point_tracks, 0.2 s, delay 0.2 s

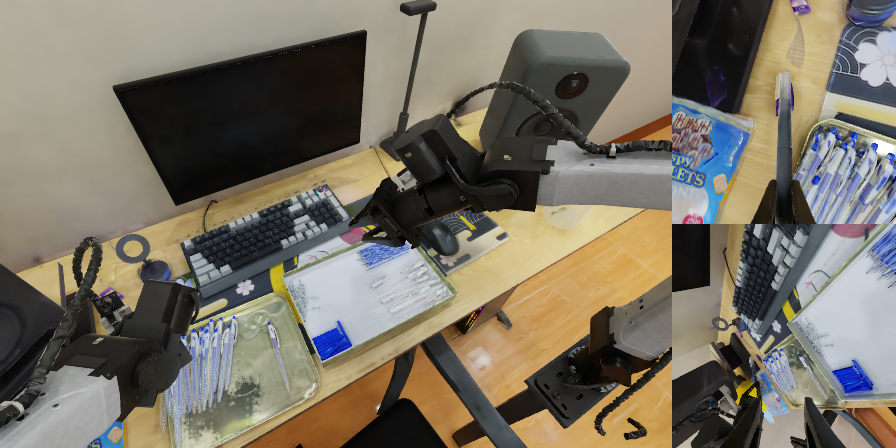R 43 10 567, -68 33 66, 66 67 34, 32. L -307 222 543, -51 29 81, 68 -44 59, 12. Camera 644, 0 -64 -77
0: (421.8, 203.9, 0.488)
1: (351.5, 219.6, 0.558)
2: (370.9, 240.0, 0.576)
10: (149.7, 365.8, 0.445)
11: (154.8, 355.6, 0.552)
12: (134.9, 369.1, 0.533)

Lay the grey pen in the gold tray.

0: (421.7, 203.9, 0.488)
1: (351.4, 219.5, 0.558)
2: (371.0, 240.1, 0.576)
10: (133.6, 396.5, 0.417)
11: (143.8, 383.7, 0.522)
12: (129.9, 392.4, 0.511)
